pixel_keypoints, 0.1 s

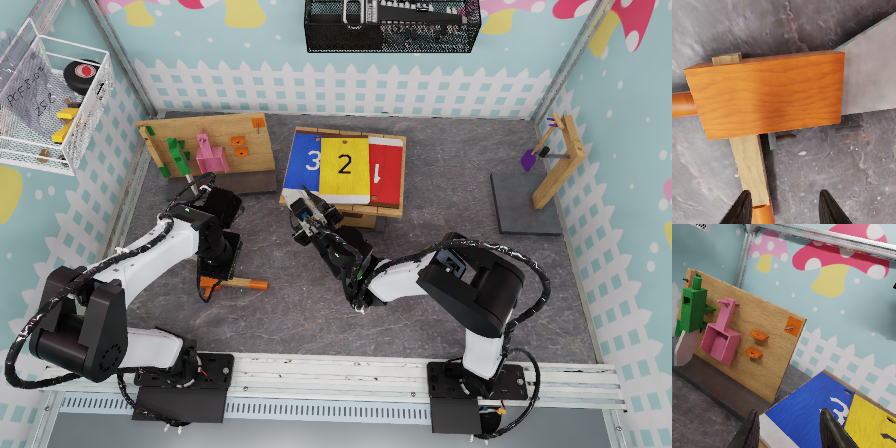R -78 -58 846, -53 -77 34, 81 -59 -6, 37. L -242 95 934, 2 38 93, 19 -91 37, 39. Camera 922, 0 -48 -87

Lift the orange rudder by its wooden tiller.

R493527500452470500473447500 L380540497397553497390593487
